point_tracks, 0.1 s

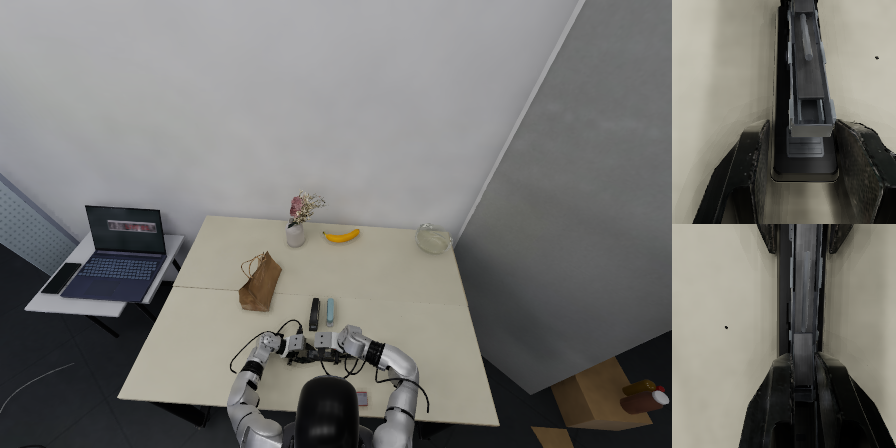R -10 436 975, -34 63 70, 4 -74 68, 9. L -84 456 1003, 85 40 35, -6 73 -68, 32. Camera 1057, 2 -68 -74
0: (346.1, 340.9, 0.891)
1: (332.9, 357.5, 0.965)
2: (333.2, 348.8, 0.984)
10: (280.3, 346.3, 0.961)
11: (311.0, 362.8, 0.985)
12: (312.8, 347.5, 1.021)

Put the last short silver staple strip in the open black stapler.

0: (345.2, 340.9, 0.891)
1: (331.7, 356.1, 0.968)
2: (332.0, 350.0, 0.981)
10: (280.3, 346.3, 0.961)
11: (311.6, 358.0, 0.996)
12: (312.2, 352.1, 1.010)
